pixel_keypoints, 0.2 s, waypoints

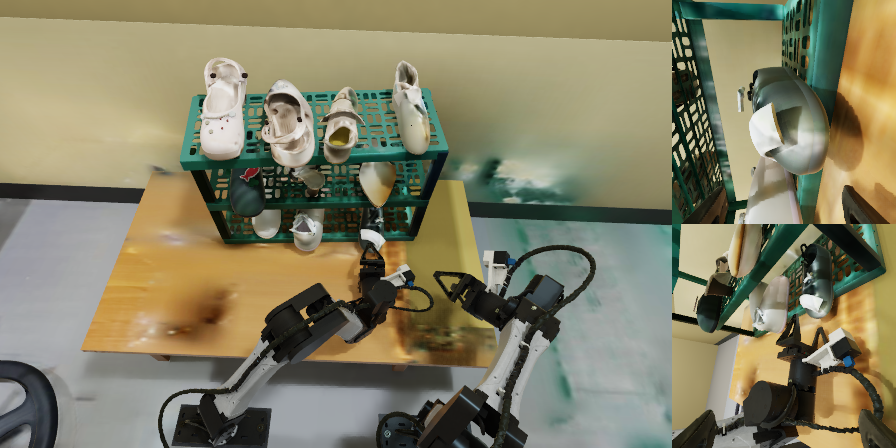R 245 128 843, -61 -37 70, 59 39 71, 93. L 91 87 1063, -2 -76 65, 0 65 76, 76. Camera 998, 2 -55 -83

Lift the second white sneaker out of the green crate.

R660631500601577500620598500 L536606469534560469533532472
